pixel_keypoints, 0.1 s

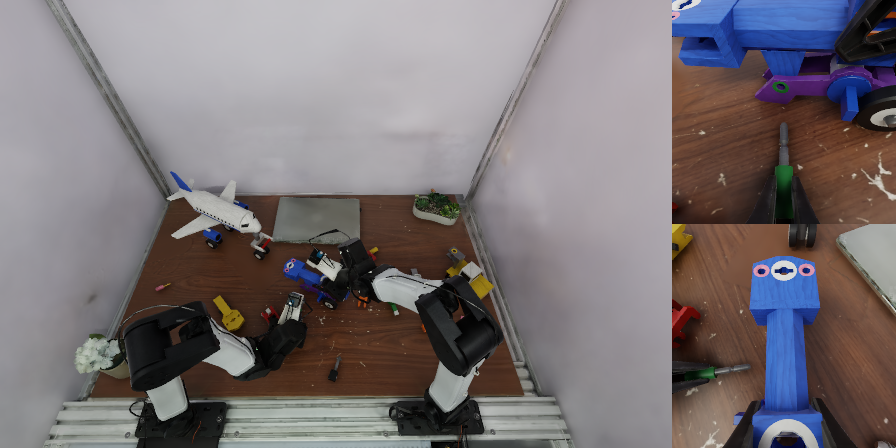R -37 167 924, -63 19 75, 45 -70 56, 36. L -111 262 924, 23 -31 92, 95 27 -14, 12. Camera 896, 1 -63 -78

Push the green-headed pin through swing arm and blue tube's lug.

R515582500484595505491577496 L440669492463629488458625487
